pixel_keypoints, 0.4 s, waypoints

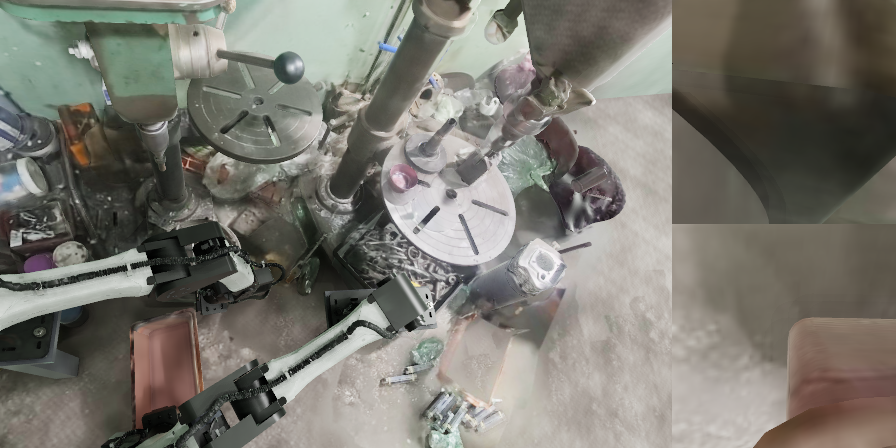R -370 432 896, -26 4 96, -19 -98 -1, 4. L -358 185 1045, -67 21 72, 14 98 -15, 35. Camera 1100, 27 -40 -88

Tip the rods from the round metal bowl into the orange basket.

R316836475324803476322792476 L380602502358613502358601498
